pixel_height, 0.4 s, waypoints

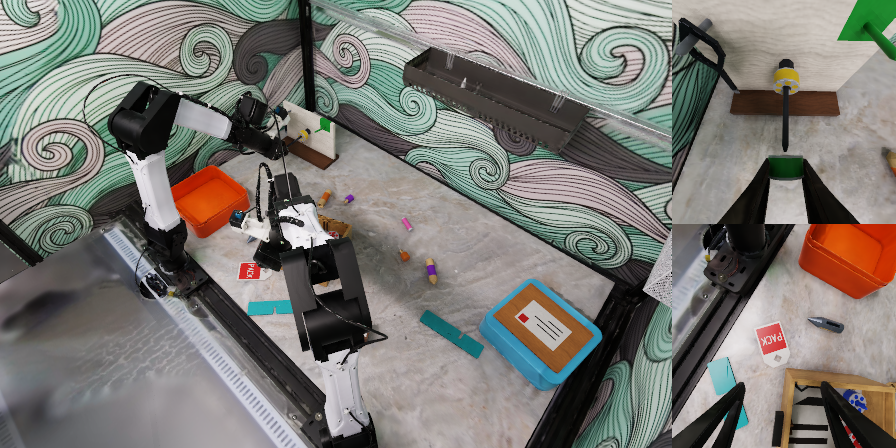R -164 715 515, -47 84 25, 28 -12 95, 80. L -173 737 910, 42 72 54, 79 -1 -61, 34. Camera 821, 0 77 64, 100 0 0

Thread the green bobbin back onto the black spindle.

R252259070487476496499 L281150084500500500495
